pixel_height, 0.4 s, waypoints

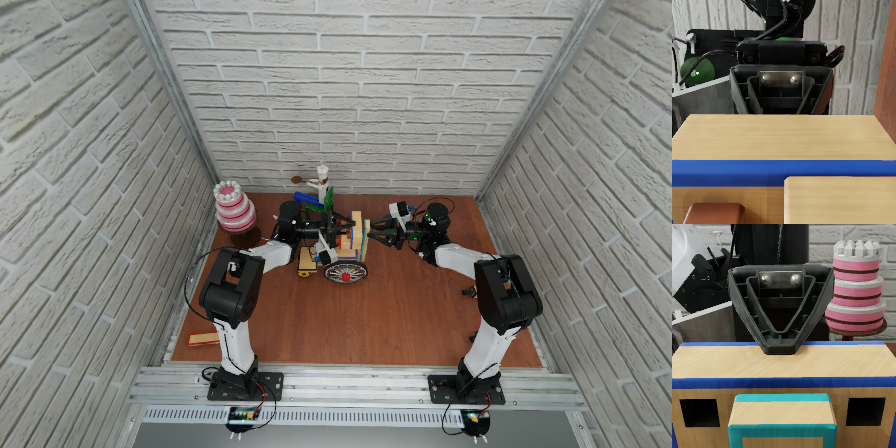R 113 653 491, -100 -1 1, 1 0 100, 31. L 53 655 491, 100 -2 -1, 2 100 1, 63. Camera 889, 1 79 62, 100 -1 0

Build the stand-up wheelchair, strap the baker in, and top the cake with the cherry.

R369231236499499499469 L355232234500502500459
